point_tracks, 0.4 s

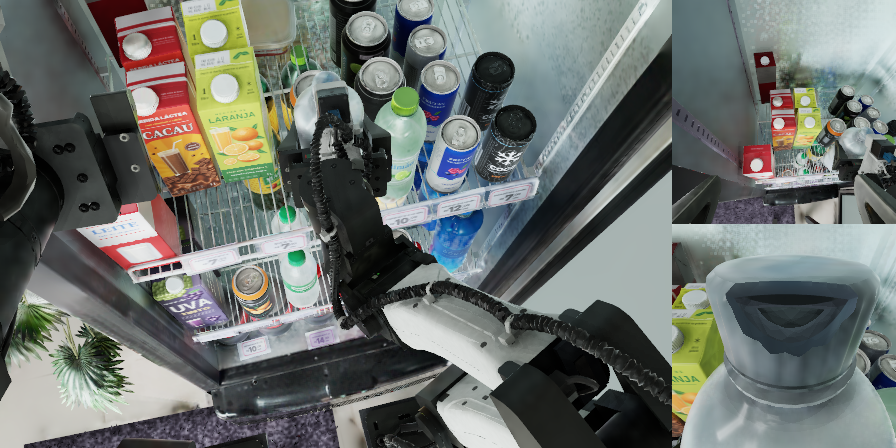R -8 -112 721, -13 -79 60, 99 -14 3, 73. L -187 -71 415, -9 -59 80, 99 -15 0, 94. Camera 1210, 0 -36 -93
0: (343.7, 207.3, 0.649)
1: (289.0, 131.6, 0.720)
2: (369.7, 120.8, 0.723)
10: (-11.3, 223.8, 0.318)
11: (138.1, 103.8, 0.415)
12: (-33.3, 129.9, 0.414)

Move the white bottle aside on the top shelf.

0: (341.8, 199.2, 0.636)
1: (301.9, 114.0, 0.698)
2: (349.8, 108.7, 0.702)
10: (-11.4, 223.5, 0.318)
11: (138.1, 103.6, 0.415)
12: (-33.4, 129.6, 0.414)
